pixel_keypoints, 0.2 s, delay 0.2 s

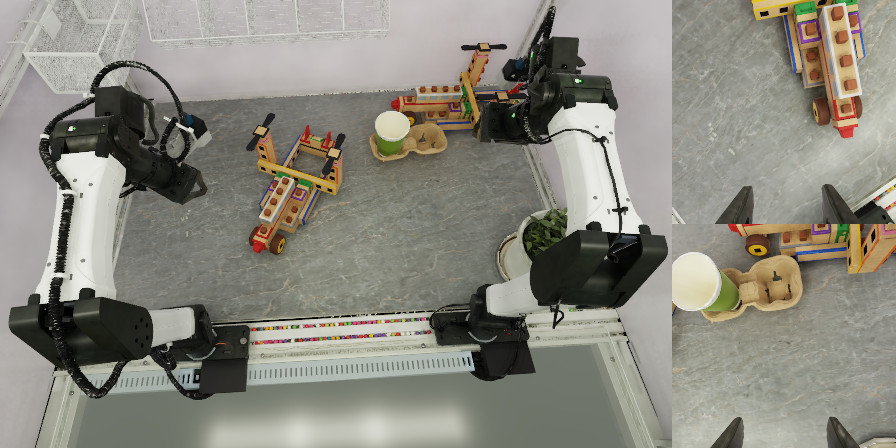R 311 -188 750, -13 -5 99, 99 4 13, 49. L -277 -75 716, 24 13 96, 85 46 -27, 39. Camera 844, -2 -47 -88

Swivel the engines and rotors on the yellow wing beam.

done
